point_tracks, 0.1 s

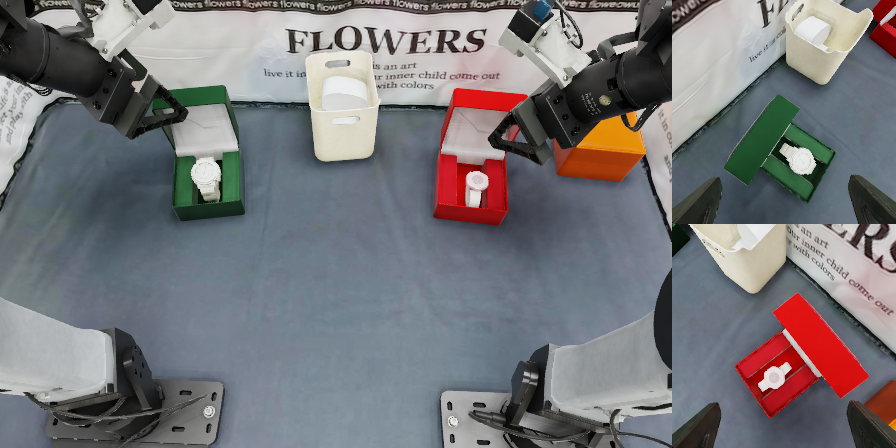R 224 -127 576, -42 6 91, 71 -60 37, 92. L -215 -158 570, 49 2 87, 67 64 -39, 91. Camera 607, -1 -51 -86
0: (614.0, 87.4, 0.467)
1: (493.5, 144.2, 0.555)
2: (545.4, 96.2, 0.596)
10: (57.3, 60.5, 0.465)
11: (182.1, 118.0, 0.548)
12: (134.0, 68.9, 0.591)

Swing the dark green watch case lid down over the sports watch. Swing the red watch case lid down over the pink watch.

0: (619.0, 78.4, 0.459)
1: (493.6, 134.2, 0.545)
2: (544.5, 84.3, 0.586)
10: (66.4, 69.0, 0.472)
11: (187.8, 127.0, 0.554)
12: (141.4, 76.8, 0.599)
